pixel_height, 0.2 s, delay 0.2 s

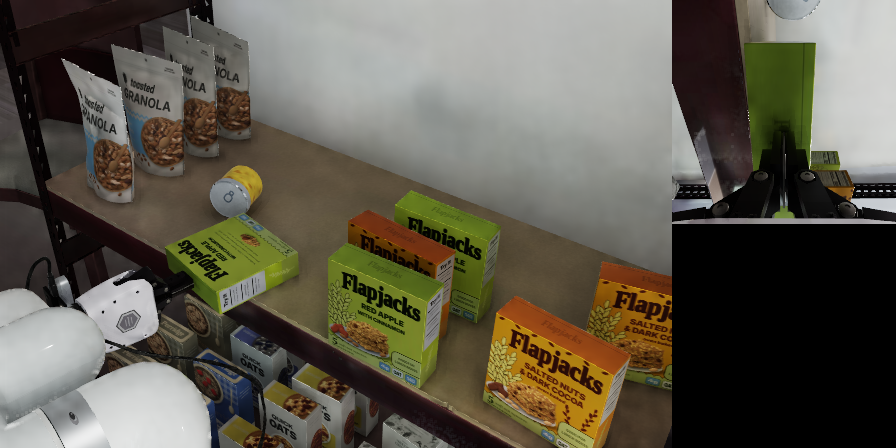R -234 720 907, 76 0 65, 0 -100 0, 0. Camera 744, 0 56 83, 100 0 0

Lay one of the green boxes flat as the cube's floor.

R194277024500500500500
